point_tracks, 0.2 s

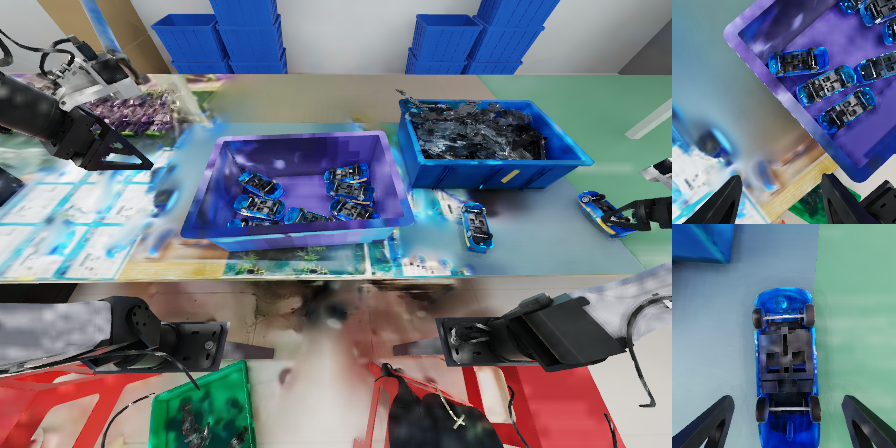R 711 -20 505, -9 7 99, 99 -7 9, 87. L -348 -119 353, 28 19 94, 79 51 -34, 64. Camera 458, 1 -55 -84
0: (720.0, 209.2, 0.386)
1: (606.0, 217.4, 0.500)
2: (643.8, 214.3, 0.510)
10: (10.0, 103.4, 0.240)
11: (145.5, 165.1, 0.339)
12: (123.4, 145.7, 0.367)

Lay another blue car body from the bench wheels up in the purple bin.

0: (713.7, 206.9, 0.394)
1: (602.6, 213.4, 0.508)
2: (639.5, 209.1, 0.518)
10: (10.0, 103.3, 0.240)
11: (145.5, 165.0, 0.339)
12: (123.4, 145.7, 0.367)
